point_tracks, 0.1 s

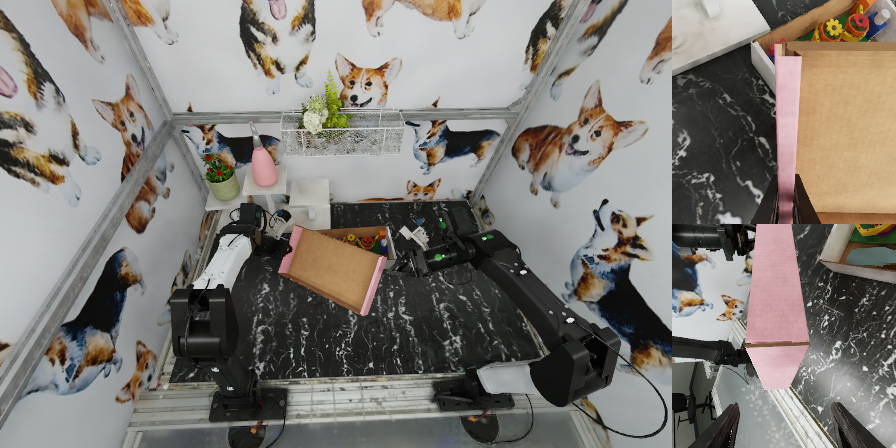R 162 123 731, -82 34 45, 52 15 84, 64. L -154 81 894, 48 20 86, 81 27 -52, 9. Camera 895, 0 -65 -76
0: (442.7, 257.3, 0.676)
1: (391.8, 270.3, 0.696)
2: (402.5, 270.4, 0.766)
10: (262.1, 244.0, 0.791)
11: (291.4, 250.6, 0.886)
12: (285.1, 247.8, 0.901)

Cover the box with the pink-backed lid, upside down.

0: (443.0, 255.6, 0.670)
1: (391.2, 267.6, 0.687)
2: (401.3, 267.3, 0.759)
10: (260.6, 240.3, 0.783)
11: (290.2, 243.4, 0.882)
12: (285.5, 241.7, 0.892)
